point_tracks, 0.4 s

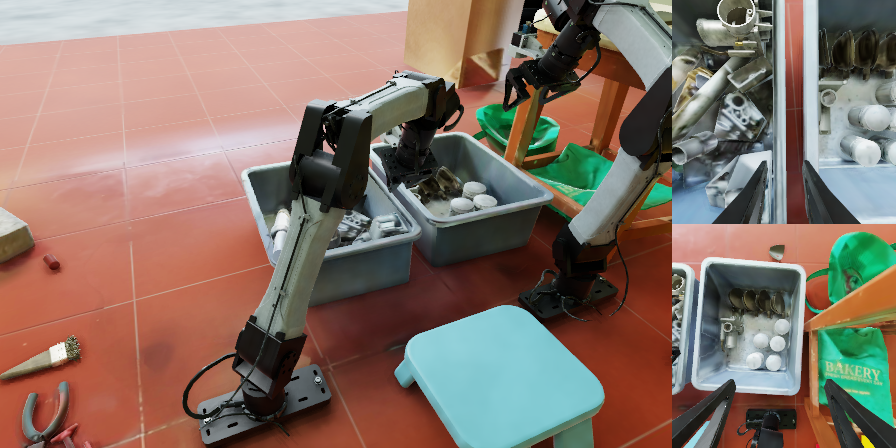R 399 -256 929, -19 47 86, 92 -22 32, 95. L 134 -82 934, -10 53 84, 95 -19 24, 37. Camera 647, 0 -81 -58
0: (561.8, 56.8, 0.825)
1: (504.1, 105.9, 0.911)
2: (547.0, 98.7, 0.947)
10: (413.6, 146.9, 0.833)
11: (411.6, 183.0, 0.941)
12: (386.8, 187.6, 0.927)

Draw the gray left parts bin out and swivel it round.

10: (409.3, 153.0, 0.850)
11: (405.8, 188.2, 0.958)
12: (381.7, 192.3, 0.943)
